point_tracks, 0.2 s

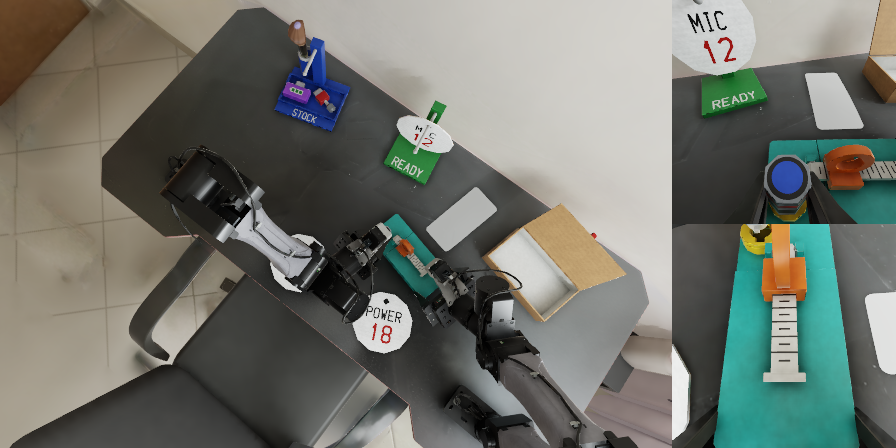R 214 132 924, -43 -36 83, 78 -61 14, 82. L 98 24 897, 73 -52 45, 63 77 -13, 28. Camera 952, 0 -19 -98
0: (470.7, 313.2, 0.825)
1: (415.5, 298.4, 0.917)
2: (450.3, 269.4, 0.931)
10: (341.4, 266.7, 0.843)
11: (388.9, 243.6, 0.894)
12: (374.6, 226.4, 0.900)

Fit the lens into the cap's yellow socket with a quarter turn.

0: (470.9, 315.3, 0.828)
1: (419.5, 298.2, 0.923)
2: (448.7, 274.3, 0.934)
10: (341.8, 264.6, 0.850)
11: (386.3, 240.4, 0.905)
12: (377.1, 229.3, 0.910)
